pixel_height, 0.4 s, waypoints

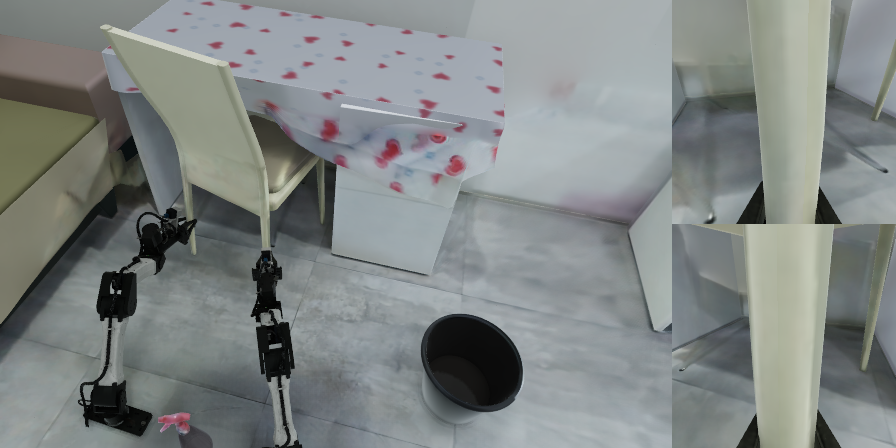R -182 1256 1010, -11 -6 99, 99 1 11, 26. L -488 1265 1174, 54 1 84, 84 -2 -54, 24. Camera 1453, 4 73 68, 100 -5 0

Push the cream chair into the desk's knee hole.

R291250171492498499474 L205221179499487501476
